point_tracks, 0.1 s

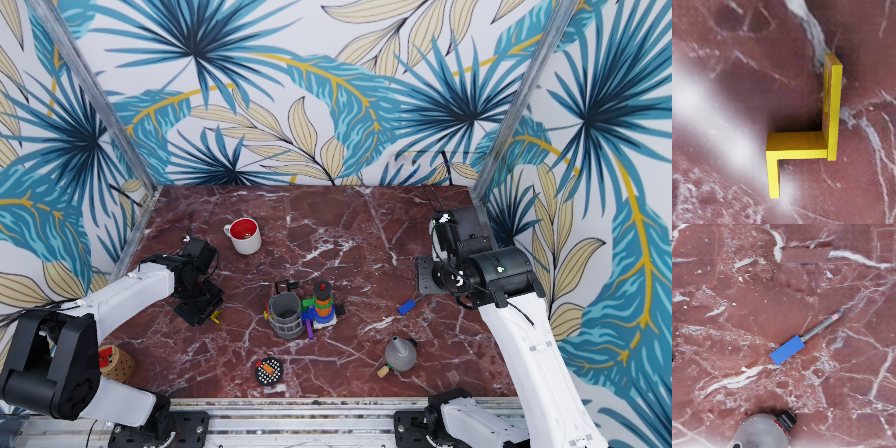R 194 102 681, -2 15 99, 100 0 2, 57. L -316 229 864, 3 57 82, 57 -68 45, 32. Camera 883, 1 -62 -78
0: (454.8, 274.6, 0.563)
1: (413.9, 275.1, 0.681)
2: (452.1, 274.9, 0.682)
10: (193.5, 295.2, 0.765)
11: (218.6, 306.1, 0.875)
12: (203.6, 322.4, 0.852)

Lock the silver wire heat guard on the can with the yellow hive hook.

0: (454.5, 274.6, 0.562)
1: (413.6, 274.9, 0.680)
2: (452.4, 274.6, 0.682)
10: (194.4, 297.7, 0.776)
11: (217.7, 310.0, 0.883)
12: (206.2, 322.8, 0.864)
